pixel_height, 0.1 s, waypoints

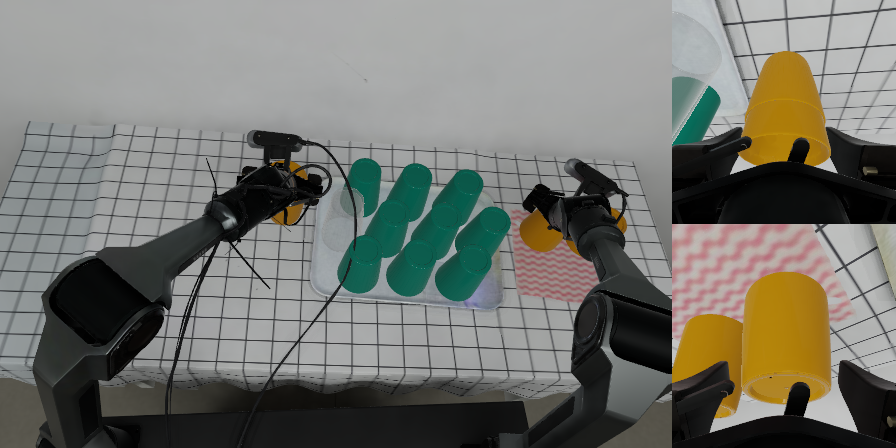R 495 755 418, 37 82 43, -77 1 64, 91. L -40 726 449, 6 82 56, -99 0 10, 83. Camera 838, 7 89 45, 100 -8 0

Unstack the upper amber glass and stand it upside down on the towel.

R570207128502500500501 L282173147501499499459
